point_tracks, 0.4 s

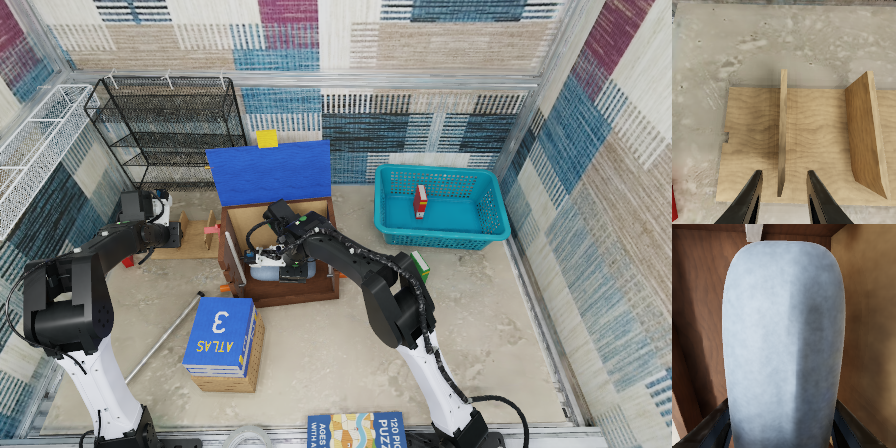R -118 111 963, -24 40 89, -4 -91 40, 66. L -438 29 1017, -2 2 100, 100 -1 2, 33. Camera 876, 0 -63 -78
0: (296.6, 251.6, 0.857)
1: (289.8, 283.9, 0.946)
2: (290.1, 251.6, 0.980)
10: (152.6, 235.2, 0.897)
11: (183.3, 234.5, 1.017)
12: (163.6, 234.8, 1.016)

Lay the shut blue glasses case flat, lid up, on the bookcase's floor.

0: (297.1, 254.1, 0.872)
1: (291.5, 278.7, 0.969)
2: (291.7, 261.8, 0.988)
10: (152.5, 235.2, 0.897)
11: (183.5, 234.5, 1.017)
12: (163.4, 234.8, 1.016)
